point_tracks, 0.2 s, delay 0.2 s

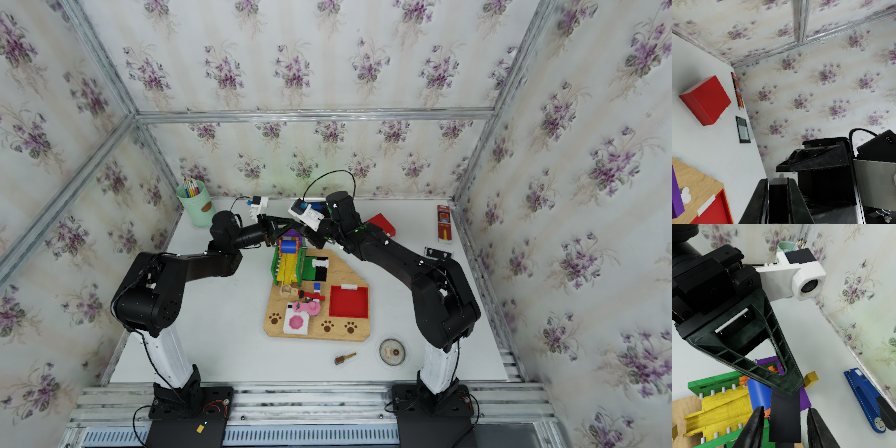R -101 7 848, -77 -6 64, 41 -82 41, 29. L -134 -3 860, 92 -30 24, 10 -42 -90, 13. Camera 887, 0 -64 -77
0: (332.4, 229.4, 0.772)
1: (297.5, 233.4, 0.838)
2: (305.1, 219.6, 0.858)
10: (250.7, 235.5, 0.831)
11: (290.6, 220.6, 0.845)
12: (291.1, 225.3, 0.875)

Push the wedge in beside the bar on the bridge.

0: (342.1, 232.9, 0.742)
1: (305.2, 239.4, 0.808)
2: (313.5, 223.3, 0.832)
10: (248.9, 235.2, 0.830)
11: (288.9, 221.0, 0.850)
12: (289.3, 223.8, 0.868)
